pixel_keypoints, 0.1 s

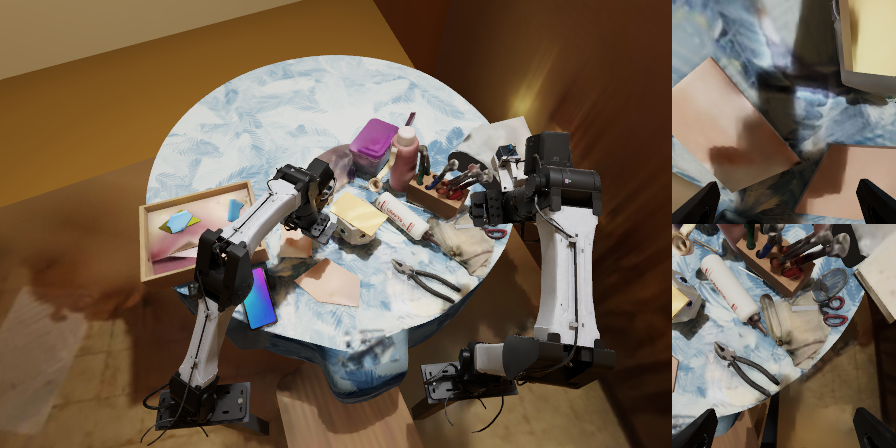R 331 -26 773, -1 10 100, 100 -7 2, 95. L -67 28 1009, 6 48 87, 86 41 -29, 94. Camera 942, -2 -54 -84

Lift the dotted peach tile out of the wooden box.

R688468500630484500686478500 L462470521489511527448496514
